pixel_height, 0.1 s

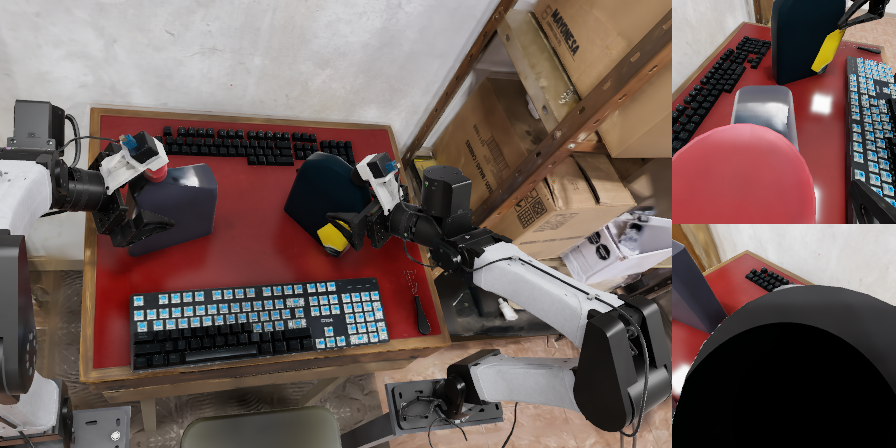R 239 716 477, -66 55 52, 63 2 78, 95. L -73 712 425, 78 52 34, 43 -6 -90, 95. Camera 1325, 25 83 50, 96 -29 0

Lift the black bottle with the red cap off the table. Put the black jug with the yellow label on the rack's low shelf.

R347195614503502501460 L157192610504495503460
